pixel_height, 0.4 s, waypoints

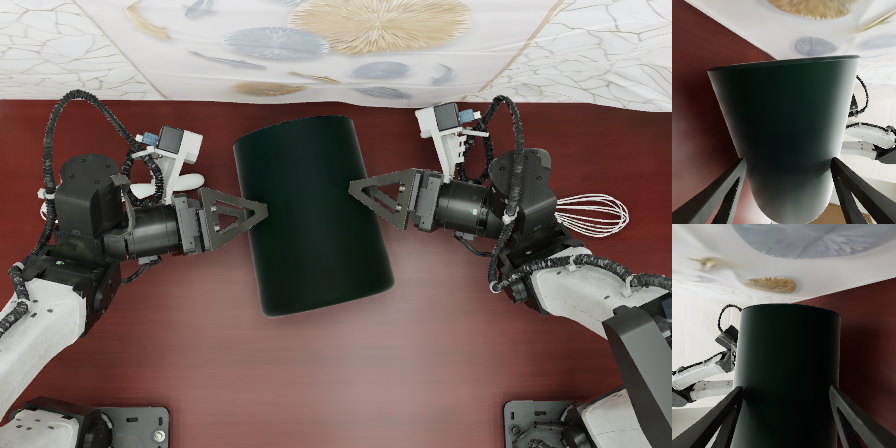R 39 838 183, -95 21 25, 27 94 22, 85. L -104 838 150, 92 32 22, 34 -94 -8, 85. Camera 954, 0 99 16, 100 0 0

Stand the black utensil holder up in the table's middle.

R368193133505492504499 L250213134508505497499
